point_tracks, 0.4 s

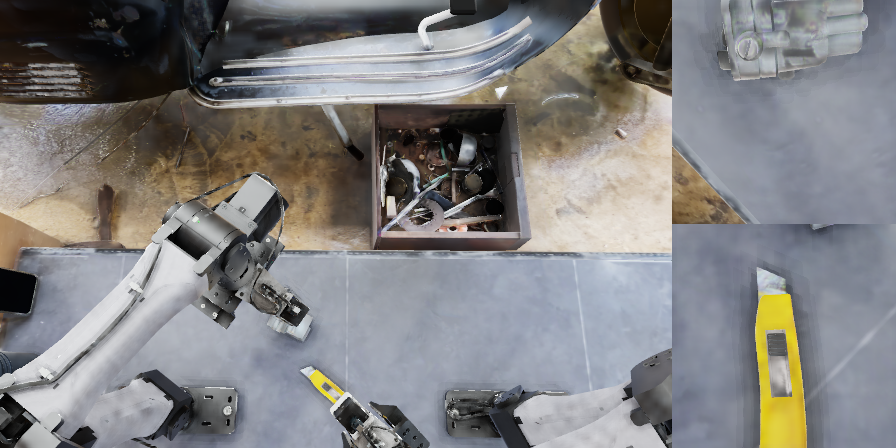R 38 293 739, -44 -21 87, 71 -67 20, 55. L -138 88 765, 0 30 95, -55 80 -25, 92. Camera 881, -1 -30 -96
0: (407.8, 476.7, 0.634)
1: (343.8, 442.9, 0.731)
2: (379.5, 404.7, 0.746)
10: (229.0, 264.4, 0.650)
11: (222.9, 313.0, 0.751)
12: (266.8, 252.1, 0.778)

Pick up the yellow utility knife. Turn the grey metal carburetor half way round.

0: (394.4, 471.0, 0.652)
1: (330.3, 443.1, 0.745)
2: (363.4, 404.3, 0.763)
10: (249.4, 274.6, 0.666)
11: (245.6, 319.2, 0.770)
12: (284.2, 256.9, 0.793)
